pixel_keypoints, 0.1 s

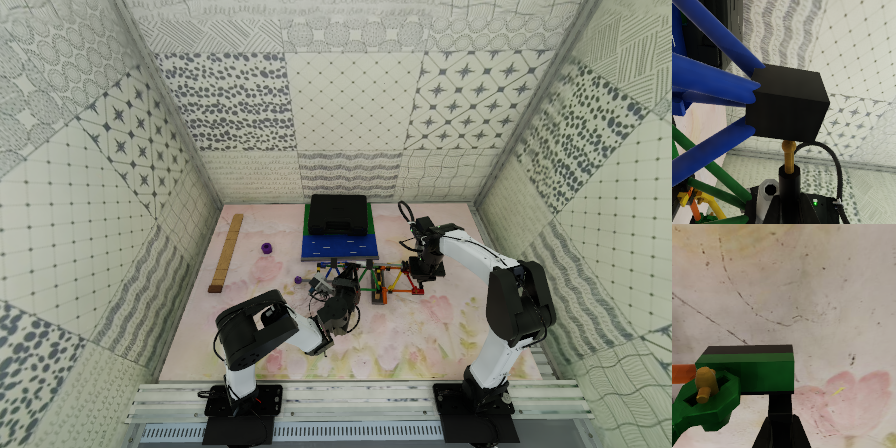R 280 183 883, 1 62 78, 100 3 -4, 10. L 51 132 805, 27 -76 59, -20 -65 -74, 10. Camera 877, -1 -64 -77

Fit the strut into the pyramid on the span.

R593554500580582500586582500 L506619502515562506515567497
